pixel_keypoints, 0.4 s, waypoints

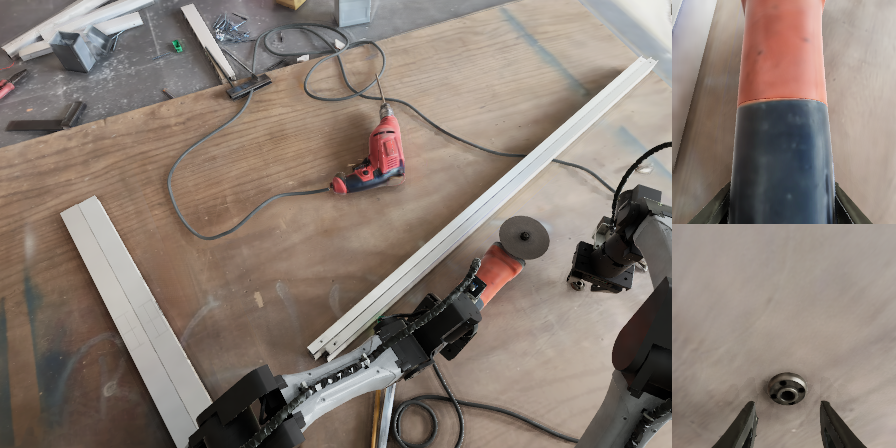R 498 118 888, 1 50 86, 91 36 -22, 44. L 221 177 840, 51 -6 86, 69 62 -37, 62. Camera 865, -2 -49 -87

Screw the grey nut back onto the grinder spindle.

R780543486734574488764590489 L595663500631658501599618499
